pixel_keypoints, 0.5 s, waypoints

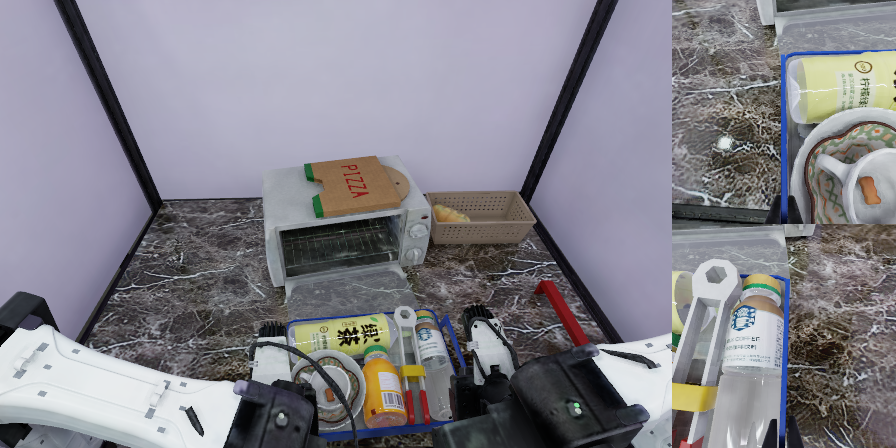R 191 221 523, -6 5 100, 100 -6 6, 4. L -77 242 511, -5 5 100, 100 -8 5, 3. Camera 684, -2 -75 -66

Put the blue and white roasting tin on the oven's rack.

R625597787590586727600584728 L449644759457621704446624702
